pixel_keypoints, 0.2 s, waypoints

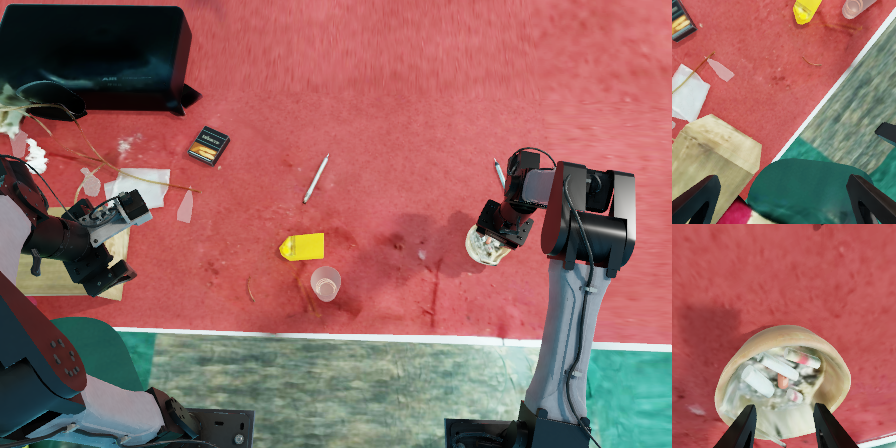R 350 29 1089, 0 38 93, 87 45 -19, 43. L -355 45 791, 23 20 95, 57 77 -29, 91. Camera 1105, 0 -35 -94

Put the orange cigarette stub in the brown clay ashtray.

R685471430644490440684519436 L226522500297585499267500501
